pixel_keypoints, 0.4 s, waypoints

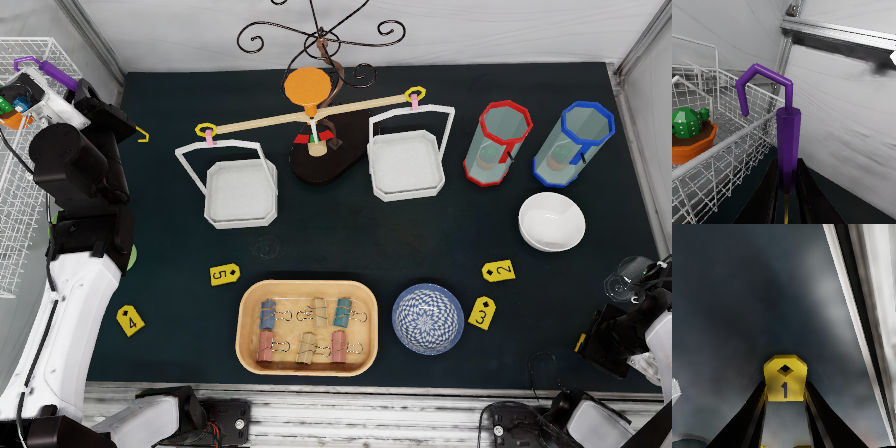R 448 216 816, 6 38 92, -54 79 -29, 35. L -362 -187 660, -38 -83 40, 87 -47 -16, 14. Camera 876, -7 -39 -92

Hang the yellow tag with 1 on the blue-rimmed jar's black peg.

R799662460766661465755697467 L256407501248302503236313499
